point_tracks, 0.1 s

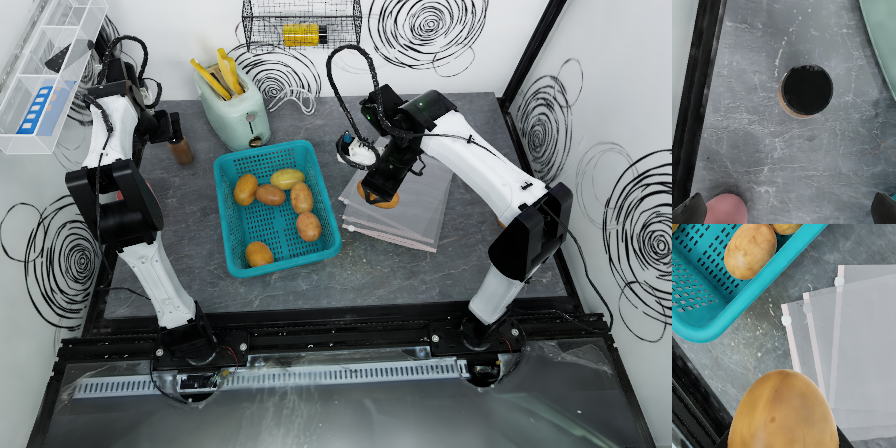R 84 -69 825, -25 44 86, 48 -72 50, 50. L -437 -208 958, -11 10 99, 97 -22 13, 91. Camera 901, 1 -49 -87
0: (397.4, 158.3, 0.722)
1: (368.5, 202.9, 0.807)
2: (382.6, 180.4, 0.843)
10: (139.5, 122.0, 0.839)
11: (181.4, 135.0, 0.965)
12: (134.9, 143.6, 0.950)

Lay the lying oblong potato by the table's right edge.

0: (420.9, 160.9, 0.725)
1: (393.0, 197.8, 0.823)
2: (402.4, 187.0, 0.840)
10: (139.5, 122.0, 0.839)
11: (181.4, 135.0, 0.965)
12: (135.0, 143.6, 0.950)
